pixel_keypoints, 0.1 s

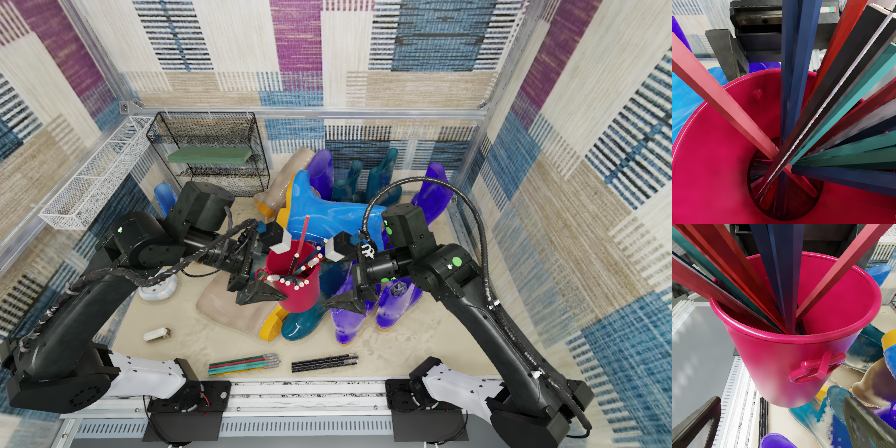R -17 111 557, -92 28 27, -4 -76 65, 93. L -102 95 543, 80 38 46, 2 76 -65, 90. Camera 868, 1 -64 -77

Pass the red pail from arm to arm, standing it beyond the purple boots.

R541563507482622513485546511 L386542500444609506450541494
